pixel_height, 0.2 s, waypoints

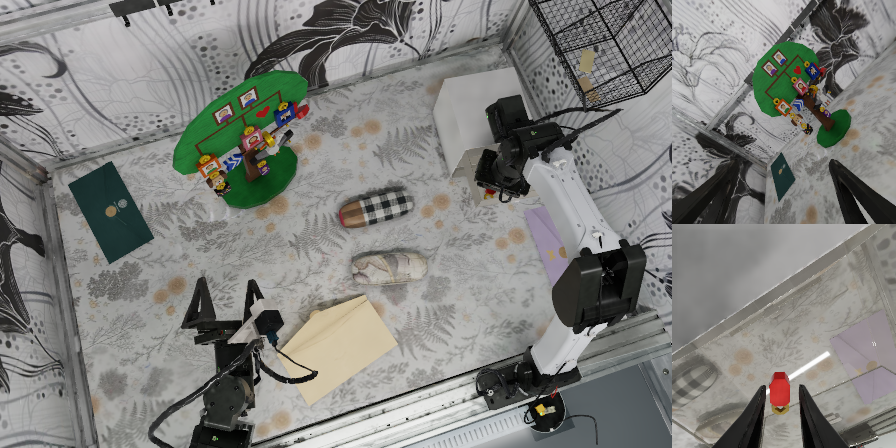R 323 989 379, 7 99 11, 94 -3 -34, 35. L -177 848 143, -13 1 99, 69 72 9, 91. Camera 1112, 0 96 28, 100 0 0

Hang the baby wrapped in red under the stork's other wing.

R495182121504500501499 L228287264500500500501
